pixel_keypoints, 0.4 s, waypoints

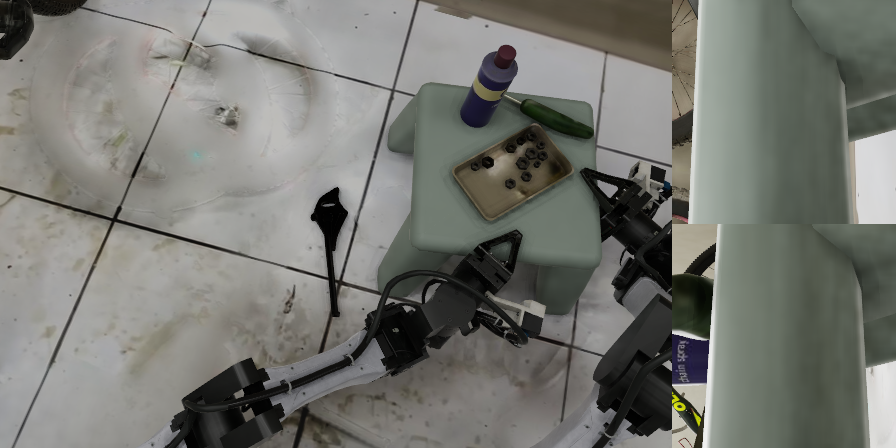R 386 -65 1030, -69 -69 22, -8 38 92, 52. L 258 32 978, 70 -63 34, -10 39 92, 53. Camera 1071, 8 -38 -92

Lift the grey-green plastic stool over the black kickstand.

R802524502758421486727468520 L622613500660552518685512481
